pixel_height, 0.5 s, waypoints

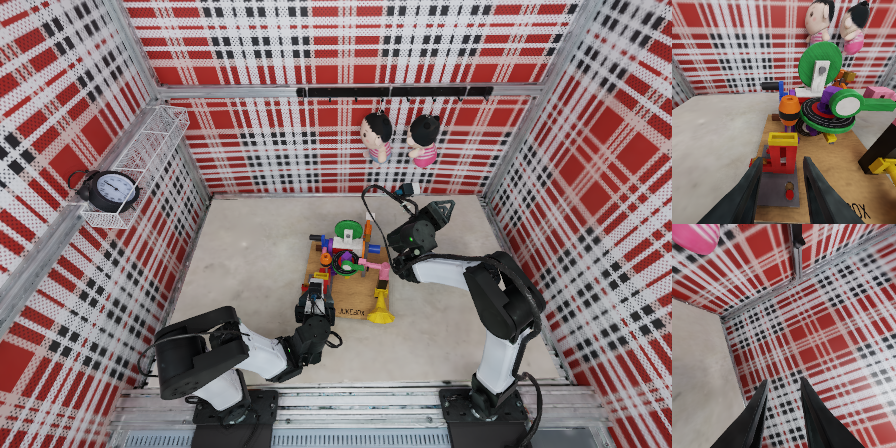R 297 584 547, 80 -5 59, 21 -91 -37, 35. L -48 743 387, 9 15 98, 100 2 -9, 44. Camera 880, 0 77 64, 100 0 0

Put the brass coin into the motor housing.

R447207295500500500501 L319289139500499499500
